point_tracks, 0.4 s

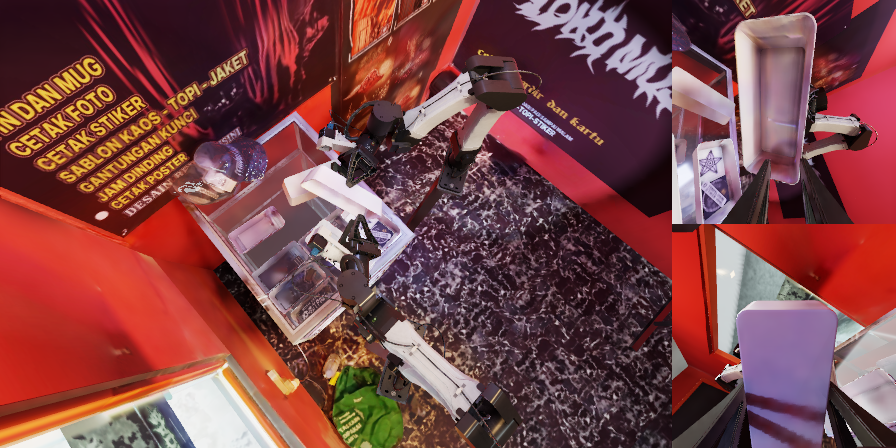R 13 -90 823, -49 80 -34, -49 8 87, 77. L 48 -5 798, 5 -92 40, 50 -32 -80, 31. Camera 1022, 0 -29 -96
0: (365.0, 148.7, 0.864)
1: (352.3, 182.1, 0.781)
2: (331.6, 189.2, 0.865)
10: (355.7, 273.1, 0.750)
11: (363.2, 218.1, 0.777)
12: (351.0, 225.4, 0.818)

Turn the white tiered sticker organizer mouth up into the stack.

0: (366.4, 149.9, 0.868)
1: (351.7, 183.6, 0.791)
2: (334.6, 190.0, 0.865)
10: (357.0, 272.9, 0.742)
11: (364.9, 217.1, 0.767)
12: (351.7, 224.3, 0.809)
